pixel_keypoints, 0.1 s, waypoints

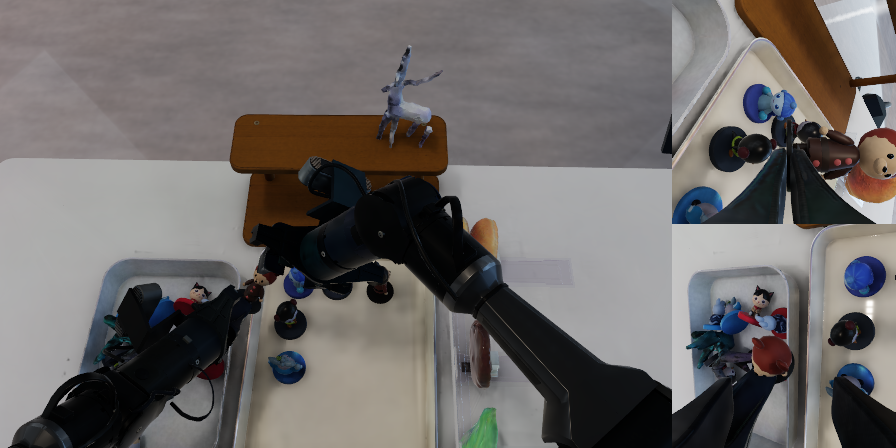R -53 52 764, -51 28 82, 85 32 42, 51. L -119 104 812, 42 -33 84, 49 -70 -52, 3. Camera 866, -4 -53 -85

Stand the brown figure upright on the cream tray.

R482538544409562541458586537 L341699500406620501400633499
